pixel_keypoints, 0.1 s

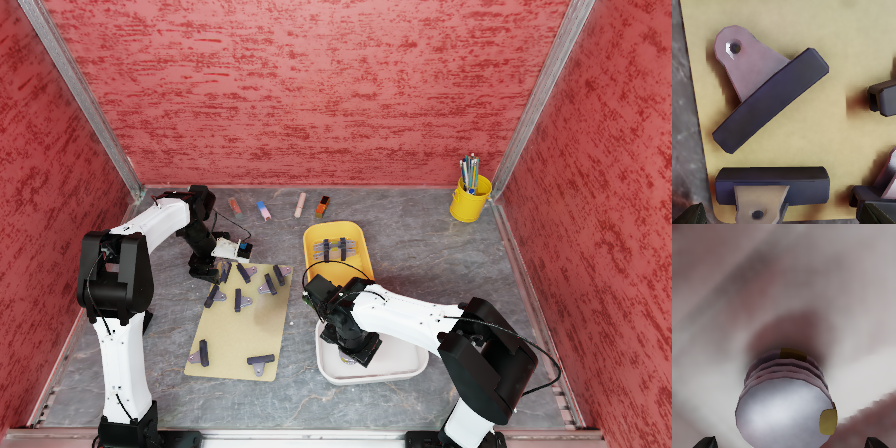R 33 274 845, 4 57 82, 83 44 -35, 65. L -303 116 999, 17 65 74, -11 76 -64, 74. Camera 888, 0 -63 -77

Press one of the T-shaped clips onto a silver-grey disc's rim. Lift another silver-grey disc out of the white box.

R513657518497667518530702513 L370527518383591516394544519
